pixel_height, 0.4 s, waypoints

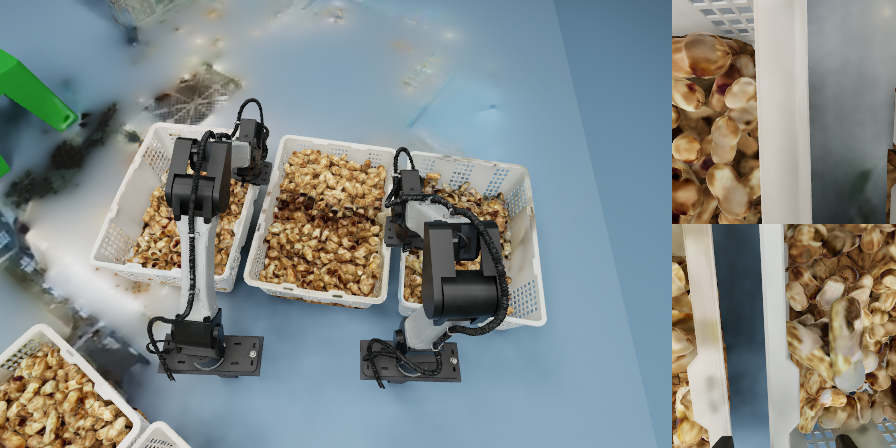R 194 860 437, 15 96 22, 98 -12 -17, 46. L -214 940 679, -8 92 39, 98 15 -14, 12. Camera 1075, 2 87 49, 100 -2 0

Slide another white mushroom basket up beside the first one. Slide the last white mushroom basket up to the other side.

R401221214486499513534 L257170161503500494514
